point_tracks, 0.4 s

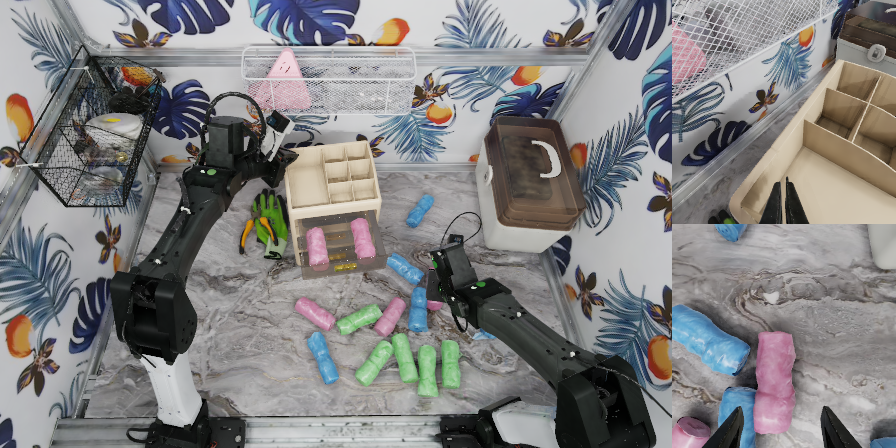R 257 137 930, 11 -1 99, 99 11 -11, 53. L -99 -151 882, 63 -28 72, 69 62 -37, 5. Camera 944, 1 -56 -83
0: (454.4, 290.9, 0.811)
1: (429.3, 280.1, 0.934)
2: (460.7, 284.0, 0.926)
10: (249.2, 165.7, 0.795)
11: (295.4, 159.6, 0.877)
12: (288.1, 153.3, 0.886)

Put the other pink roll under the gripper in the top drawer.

0: (451.9, 291.7, 0.823)
1: (425.7, 280.8, 0.946)
2: (456.8, 284.4, 0.940)
10: (250.0, 172.1, 0.809)
11: (294.7, 169.2, 0.895)
12: (287.4, 163.4, 0.905)
